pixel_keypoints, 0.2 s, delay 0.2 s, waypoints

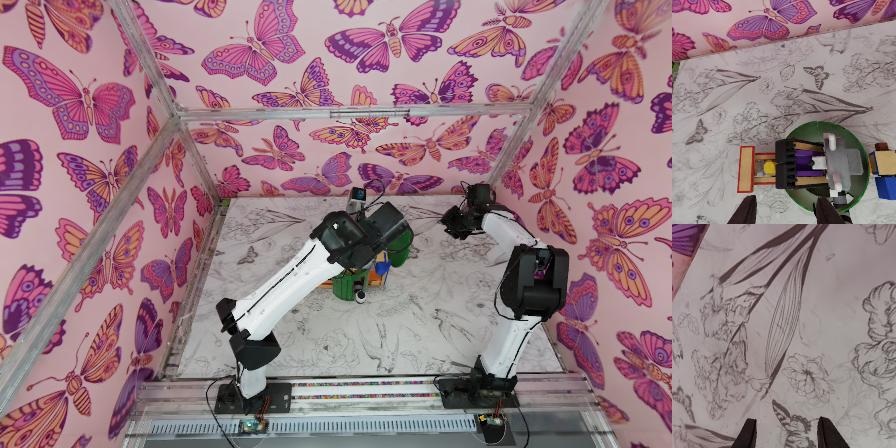R 384 6 988, -20 12 97, 67 74 4, 35. L 22 24 679, -12 -15 98, 98 14 14, 36. Camera 888, -1 -62 -78

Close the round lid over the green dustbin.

R637490530613489530622500529 L543553479541518476516515468
